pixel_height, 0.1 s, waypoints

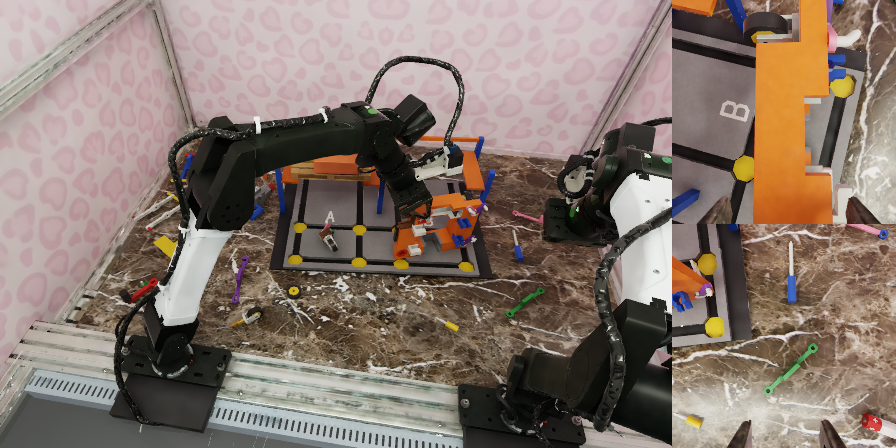R 387 538 464, 6 91 42, 99 0 -15, 37. L 170 584 593, 51 85 12, 20 2 -98, 64. Camera 746, 0 74 67, 100 0 0

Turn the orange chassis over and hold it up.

R558237208500500500502 L418209145498498503501
